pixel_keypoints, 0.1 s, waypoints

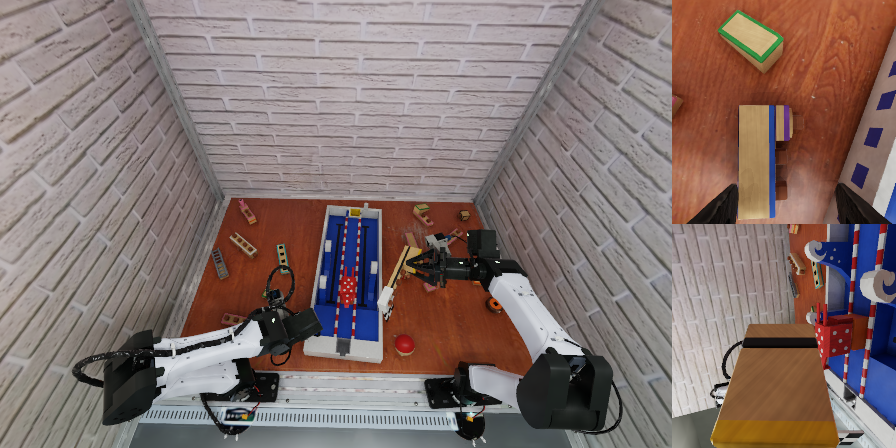R 204 116 738, -93 1 35, 27 68 69, 31. L -148 304 810, -11 17 98, 95 -27 15, 66. Camera 890, 1 -63 -78

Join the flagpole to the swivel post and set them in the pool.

R622566501575558518575565489 L444669503462648505430663498
